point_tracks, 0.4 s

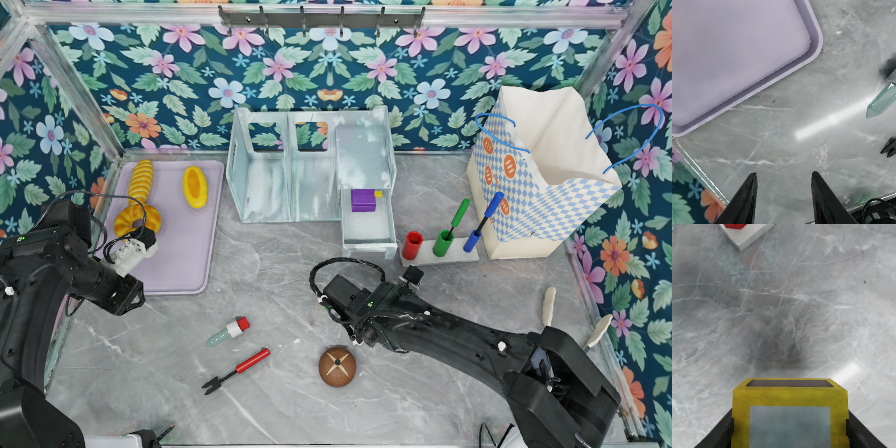R 110 195 806, 27 17 95, 82 47 -32, 64. L -380 134 748, 5 40 92, 89 40 -23, 39. Camera 853, 1 -53 -85
0: (381.9, 326.0, 0.692)
1: (373.6, 310.8, 0.819)
2: (410.1, 333.8, 0.792)
10: (90.8, 279.0, 0.638)
11: (142.8, 303.8, 0.741)
12: (118.2, 289.6, 0.755)

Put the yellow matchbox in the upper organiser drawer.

0: (389.9, 269.0, 0.649)
1: (364.6, 280.6, 0.765)
2: (403.2, 281.2, 0.762)
10: (90.8, 279.1, 0.638)
11: (143.1, 303.8, 0.741)
12: (118.0, 289.4, 0.755)
